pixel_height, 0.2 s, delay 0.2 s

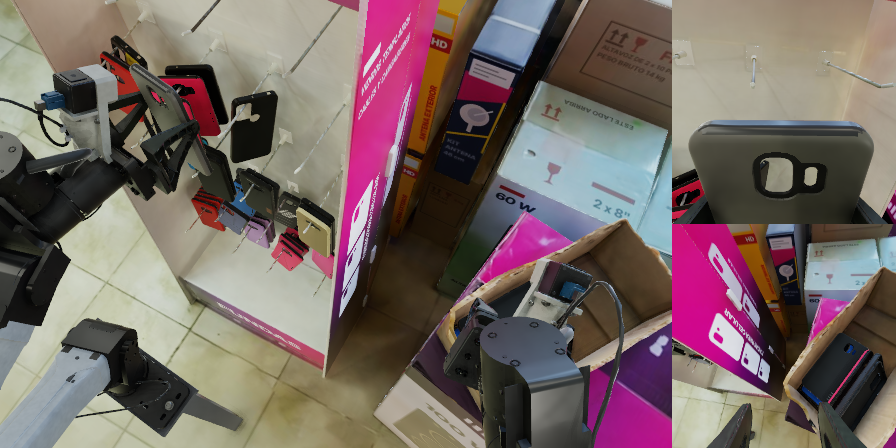R 173 526 145, 17 62 77, 92 17 -34, 45. L -196 467 367, 62 4 79, 79 -7 -61, 77. Camera 809, 0 90 44, 100 0 0

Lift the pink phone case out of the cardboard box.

R522313273488521506501 L127083366507492503485
